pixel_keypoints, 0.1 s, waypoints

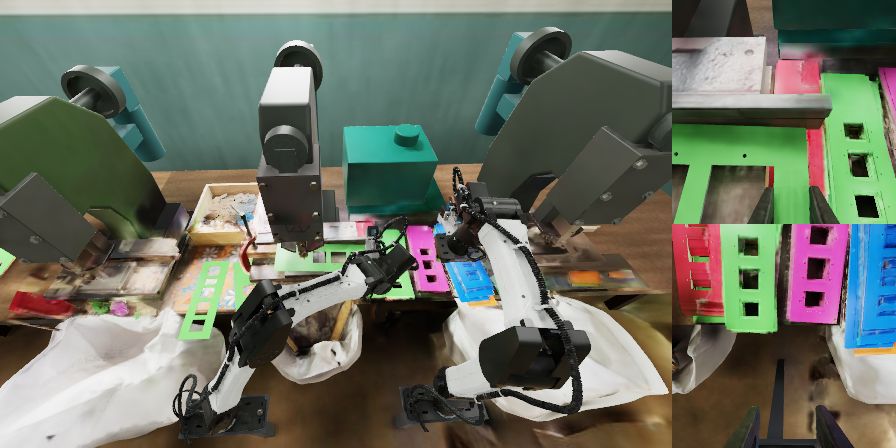R 295 90 710, -2 46 89, 100 -4 4, 35. L 98 101 805, -4 -21 98, 100 -3 4, 22. Camera 873, 0 -66 -75

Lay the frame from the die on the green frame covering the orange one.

R628524500597551500619549500 L539571495534548495528548496
